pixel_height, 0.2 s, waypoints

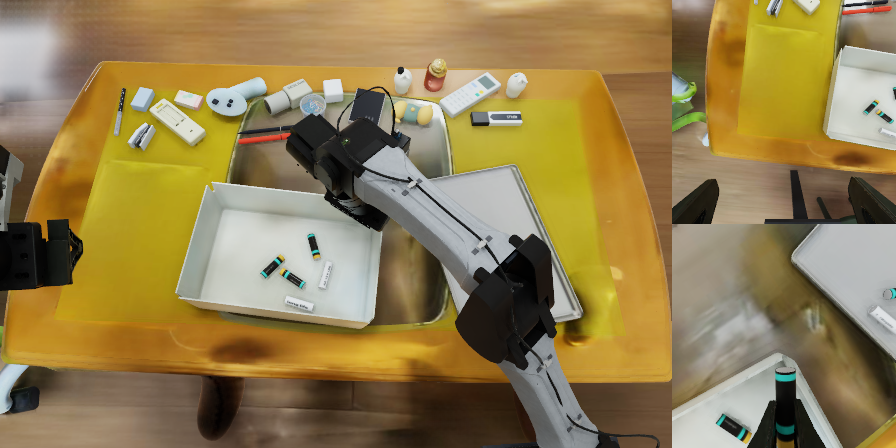R 60 707 374, 25 93 27, 81 -5 -58, 13. L -347 510 216, -4 88 47, 100 1 6, 92. Camera 818, 0 90 44, 100 0 0

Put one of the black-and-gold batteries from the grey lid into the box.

R352211125504474502487 L035250307
